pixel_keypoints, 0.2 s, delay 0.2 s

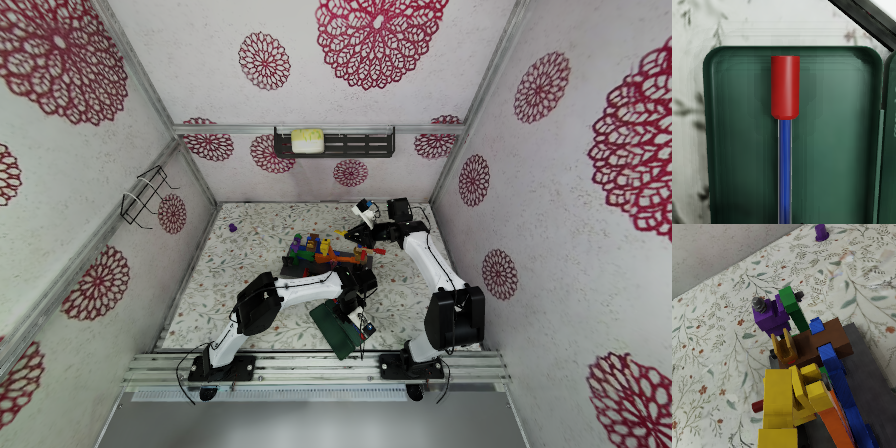R 43 37 774, -89 11 43, 35 -44 83, 14. L 58 343 824, 17 77 61, -80 47 -37, 14. Camera 887, 0 -64 -77

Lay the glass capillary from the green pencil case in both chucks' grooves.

R548512500512518508513514493 L512616508514647510519641505
